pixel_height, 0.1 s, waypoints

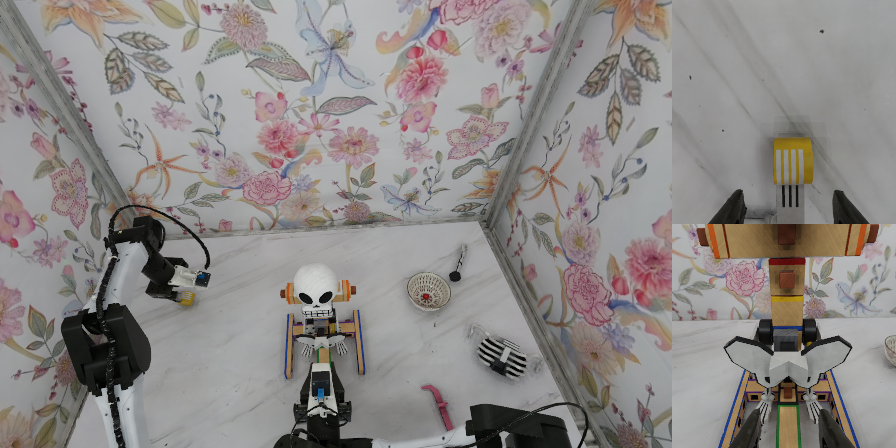R -43 688 273, -4 9 100, 100 2 4, 35. L -436 790 529, 8 98 16, -11 17 -98, 55. Camera 866, -2 72 70, 100 2 0

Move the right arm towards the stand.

R322369177499500500499 L179291070499498501501
